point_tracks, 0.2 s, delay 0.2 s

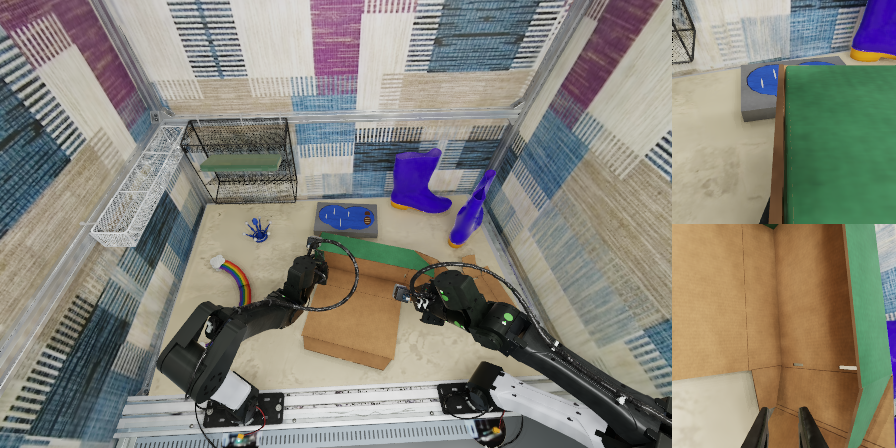R 210 183 749, -36 -6 93, 26 -96 5, 19. L -55 102 892, 24 -46 86, 97 19 -17, 8. Camera 878, -1 -63 -77
0: (448.7, 308.1, 0.637)
1: (413.5, 300.1, 0.748)
2: (417.2, 285.9, 0.750)
10: (306.0, 280.3, 0.789)
11: (322.9, 257.3, 0.889)
12: (314.3, 255.4, 0.894)

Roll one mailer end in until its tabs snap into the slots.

0: (467.6, 289.9, 0.630)
1: (433.9, 296.3, 0.736)
2: (438.5, 288.4, 0.746)
10: (307.4, 270.1, 0.758)
11: (320.8, 253.4, 0.870)
12: (314.4, 252.4, 0.872)
